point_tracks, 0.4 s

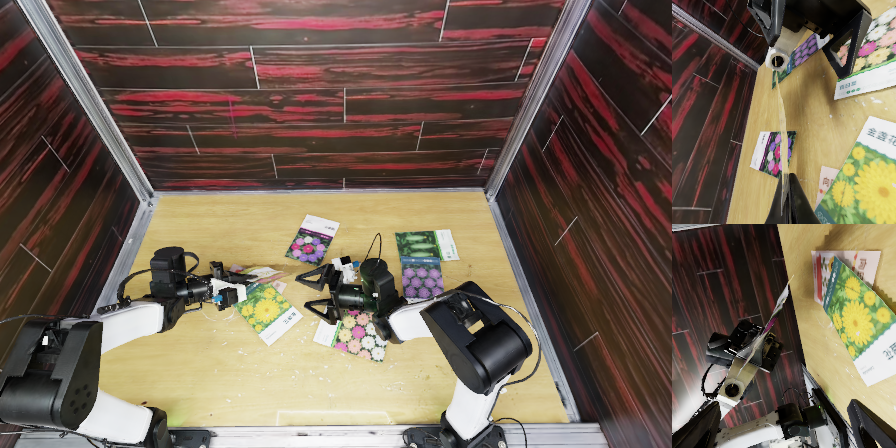R -70 157 831, -95 -4 29, 16 78 61, 92. L -197 128 850, 88 -13 45, 7 99 14, 4. Camera 883, -1 -63 -77
0: (356.4, 297.6, 0.796)
1: (300.4, 275.5, 0.797)
2: (310.5, 308.0, 0.865)
10: (198.6, 289.1, 0.796)
11: (252.9, 283.3, 0.852)
12: (251.9, 273.5, 0.848)

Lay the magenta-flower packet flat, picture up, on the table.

0: (345.6, 320.1, 0.790)
1: (294.2, 291.6, 0.823)
2: (312.1, 320.4, 0.893)
10: (189.1, 288.8, 0.760)
11: (243.9, 286.2, 0.831)
12: (242.7, 277.6, 0.835)
